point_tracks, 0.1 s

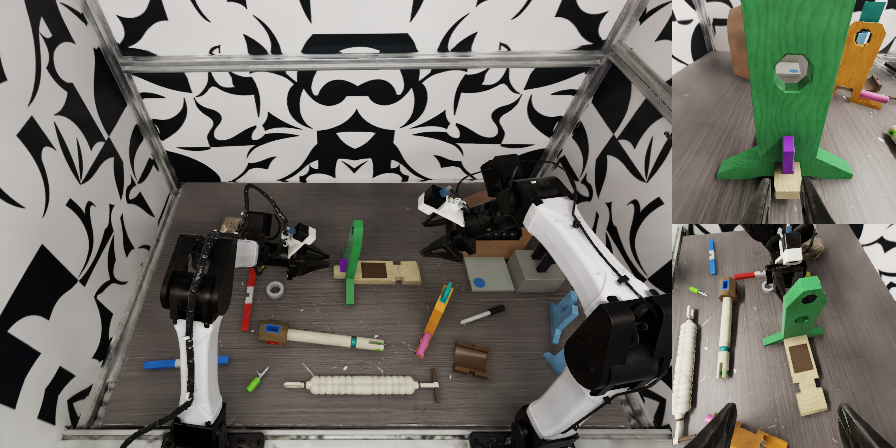R 189 27 790, -74 30 61, 18 -77 61, 71. L -29 91 963, 98 12 17, 2 76 -65, 20. Camera 882, 0 -63 -78
0: (484.0, 219.3, 0.717)
1: (426.6, 255.5, 0.762)
2: (428.3, 220.3, 0.817)
10: (276.4, 254.9, 0.942)
11: (324.3, 266.6, 0.950)
12: (324.3, 253.6, 0.976)

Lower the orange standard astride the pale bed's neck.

0: (500.8, 233.6, 0.689)
1: (439.1, 267.1, 0.741)
2: (444.8, 231.9, 0.796)
10: (276.4, 254.9, 0.942)
11: (324.3, 266.8, 0.950)
12: (324.3, 253.5, 0.977)
